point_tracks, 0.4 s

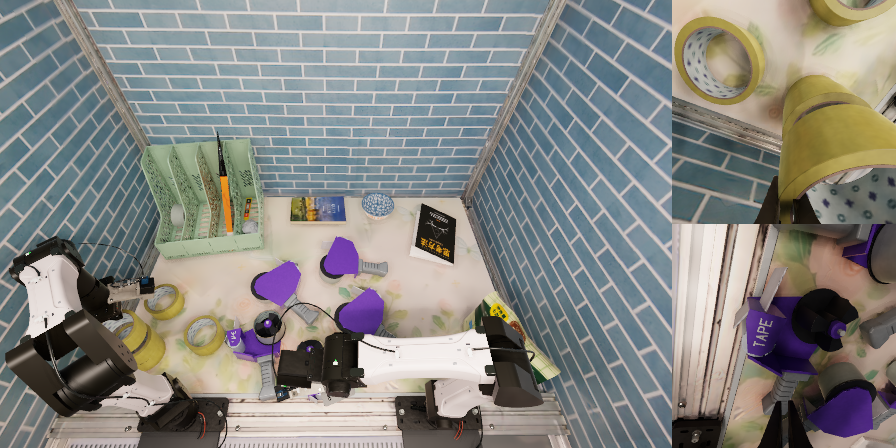R -16 335 694, -9 43 90, -34 -86 38, 5. L -530 220 750, -2 63 78, 43 71 -56, 8. Camera 880, 1 -64 -77
0: (333.3, 373.2, 0.587)
1: (330.7, 379.0, 0.689)
2: (327.1, 367.4, 0.699)
10: (87.8, 292.1, 0.657)
11: (117.8, 319.8, 0.742)
12: (117.5, 309.8, 0.758)

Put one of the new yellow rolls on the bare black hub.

0: (333.3, 373.1, 0.587)
1: (330.7, 378.7, 0.690)
2: (327.2, 367.6, 0.699)
10: (125.1, 278.5, 0.649)
11: (151.3, 307.6, 0.735)
12: (150.6, 300.5, 0.746)
